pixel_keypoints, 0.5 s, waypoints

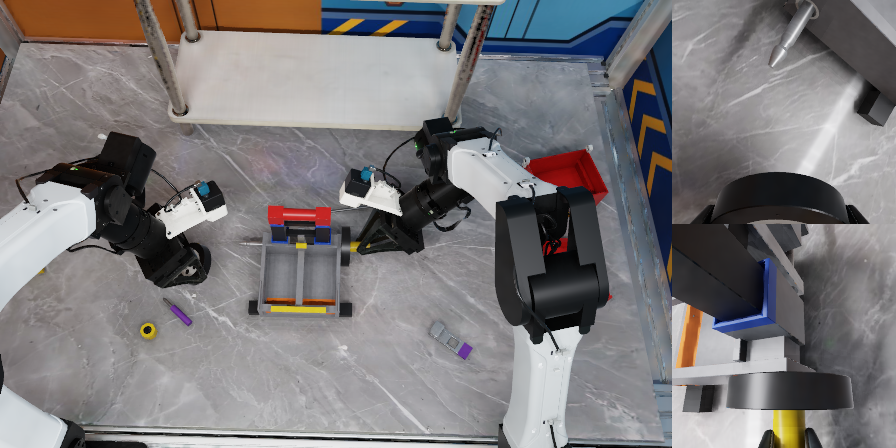R 45 32 926, -72 51 47, 0 -68 73, 16. L -218 57 887, 42 40 82, 51 65 -57, 64. Camera 890, 2 -43 -90

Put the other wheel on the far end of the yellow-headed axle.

R588471500529538506528523494 L298511540376564515371506504
